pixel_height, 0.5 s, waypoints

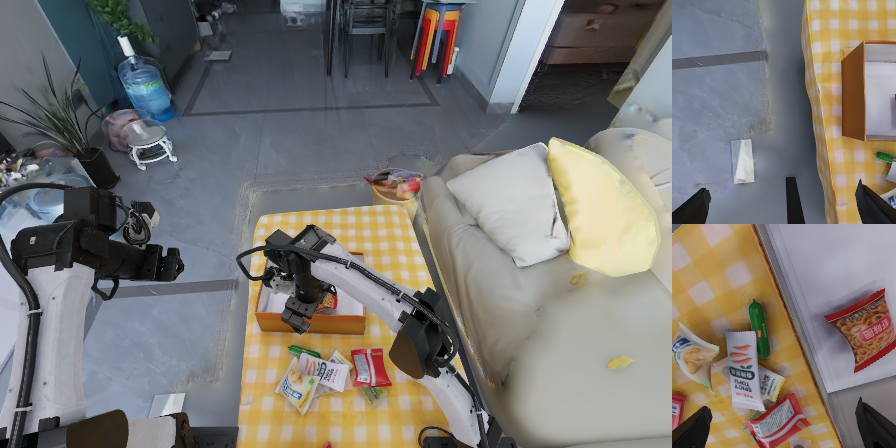R -67 702 364, -6 100 -2, 41 4 91, 91. L -369 542 383, 2 87 48, 100 -1 -2, 92. Camera 859, 0 73 68, 100 0 0

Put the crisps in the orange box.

R301344168504397498501 L156267317
